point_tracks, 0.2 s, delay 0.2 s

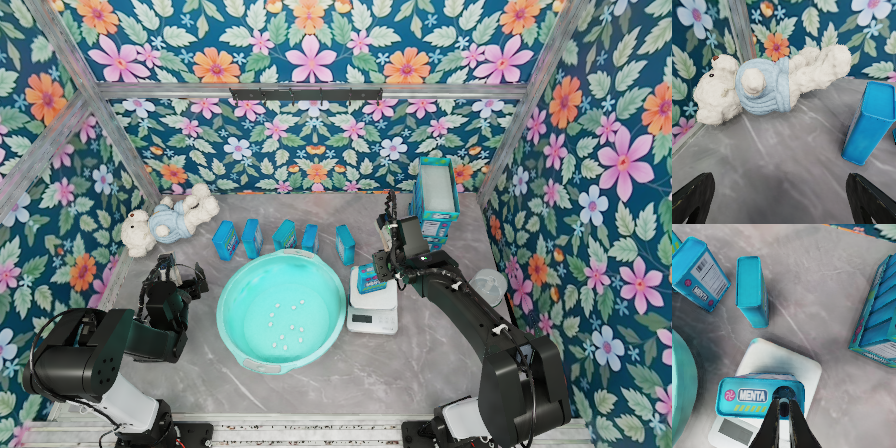R 121 89 878, -20 3 98, 95 -25 20, 8. L -416 122 928, -29 -57 77, 96 -18 23, 94. Camera 905, 0 -63 -78
0: (403.2, 263.5, 0.760)
1: (379.4, 261.1, 0.875)
2: (389.7, 258.1, 0.881)
10: (175.7, 304.2, 0.835)
11: (200.9, 265.9, 0.941)
12: (155.3, 274.9, 0.915)

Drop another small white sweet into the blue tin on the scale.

0: (403.2, 263.6, 0.760)
1: (376.4, 262.1, 0.873)
2: (392.4, 257.4, 0.882)
